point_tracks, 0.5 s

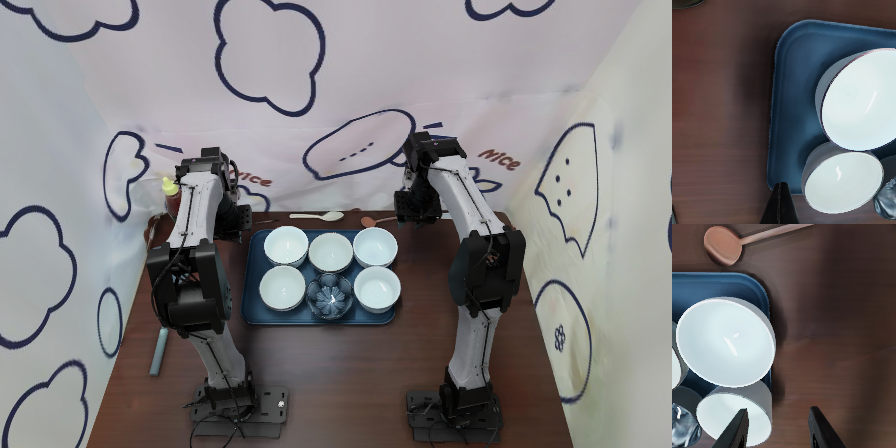R 175 1 938, -9 54 84, 100 5 8, 40. L -230 35 917, 7 52 85, 99 -13 -1, 0. Camera 925, 2 -57 -82
0: (422.5, 194.3, 0.838)
1: (396.4, 223.7, 0.936)
2: (420.9, 224.8, 0.941)
10: (222.1, 210.7, 0.815)
11: (242.7, 238.3, 0.917)
12: (234.3, 239.4, 0.917)

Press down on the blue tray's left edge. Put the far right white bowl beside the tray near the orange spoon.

0: (410.5, 202.8, 0.887)
1: (386.0, 231.7, 0.981)
2: (409.1, 233.5, 0.986)
10: (228.8, 219.5, 0.861)
11: (249.3, 246.8, 0.959)
12: (241.3, 248.2, 0.959)
